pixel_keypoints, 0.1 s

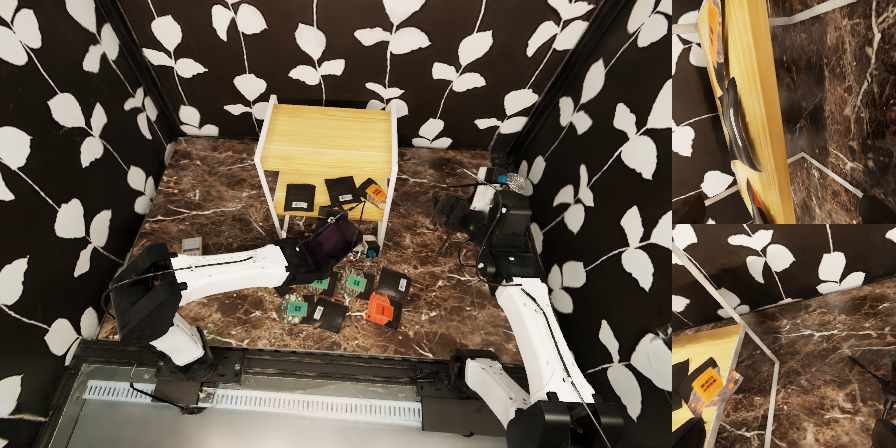R 267 -54 777, -18 -54 82, 93 19 33, 94. L -6 2 837, 15 -44 88, -15 87 46, 86. Camera 890, 1 -52 -85

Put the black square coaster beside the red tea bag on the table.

R644508500596456500636472500 L491520527499514524505454518
